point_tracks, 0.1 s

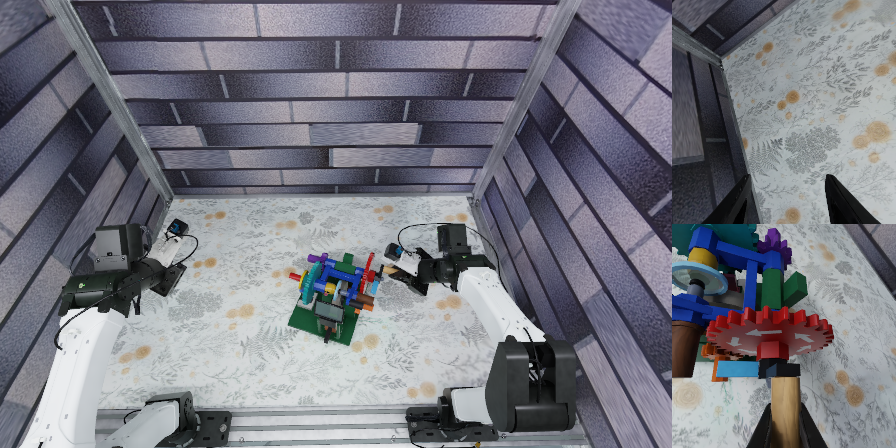R 154 127 845, -63 15 76, 33 -83 44, 18. L -379 92 738, -8 -5 100, 85 51 10, 56. Camera 903, 0 -63 -78
0: (435.2, 270.9, 0.754)
1: (393.4, 279.5, 0.836)
2: (397.1, 266.2, 0.853)
10: (142.1, 275.2, 0.618)
11: (184.1, 272.6, 0.741)
12: (154.0, 256.0, 0.734)

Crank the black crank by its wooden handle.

0: (435.0, 272.8, 0.751)
1: (393.9, 278.1, 0.837)
2: (395.9, 271.1, 0.846)
10: (142.1, 275.2, 0.618)
11: (184.1, 272.6, 0.741)
12: (154.1, 256.1, 0.734)
